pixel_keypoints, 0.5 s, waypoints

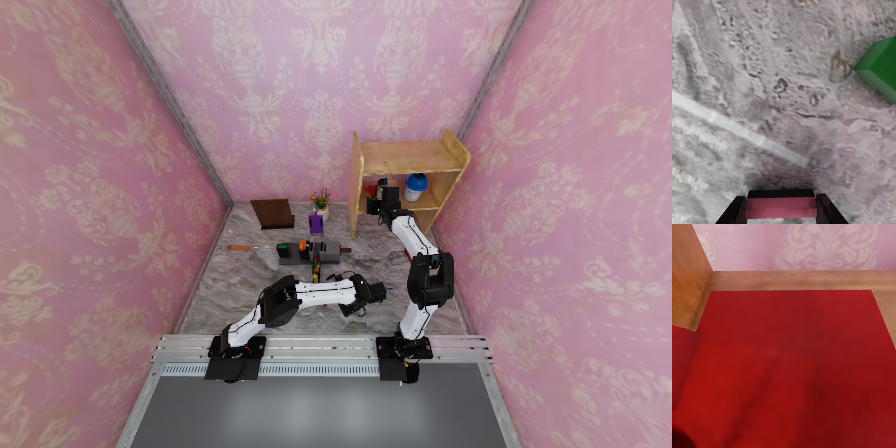R 185 -97 919, -8 -32 95, 100 -6 6, 76. L 55 338 848, -9 49 87, 86 -40 31, 43. Camera 898, 0 -62 -79

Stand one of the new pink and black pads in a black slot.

R549477497529469499553467499 L518614501518616498508626503
